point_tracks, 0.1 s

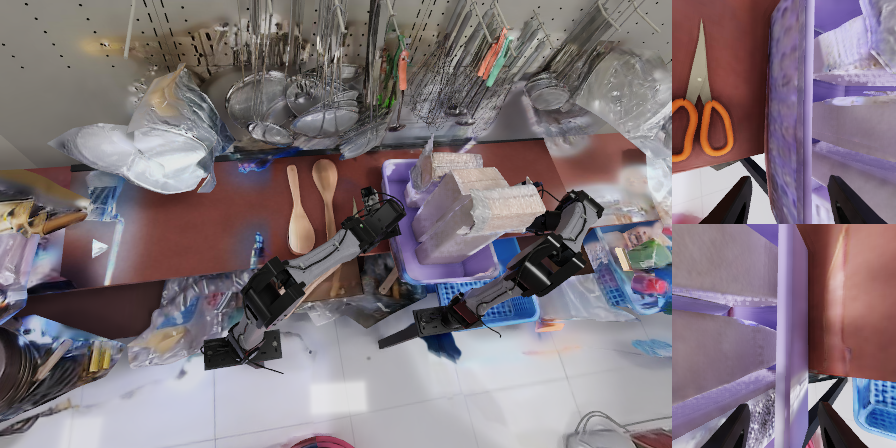R 487 -17 1123, -64 -6 76, 75 17 64, 52. L 140 3 1075, 35 -11 93, 89 -28 -37, 56. Camera 1121, 13 -39 -91
0: (540.5, 220.6, 1.031)
1: (492.4, 216.2, 1.099)
2: (503.5, 220.4, 1.146)
10: (374.2, 230.4, 0.963)
11: (397.5, 221.4, 1.061)
12: (372.6, 228.7, 1.089)

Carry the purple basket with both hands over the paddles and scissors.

0: (540.4, 221.1, 1.030)
1: (492.2, 216.1, 1.096)
2: (502.8, 220.7, 1.144)
10: (378.6, 226.7, 0.967)
11: (401.7, 218.2, 1.064)
12: (377.0, 225.4, 1.093)
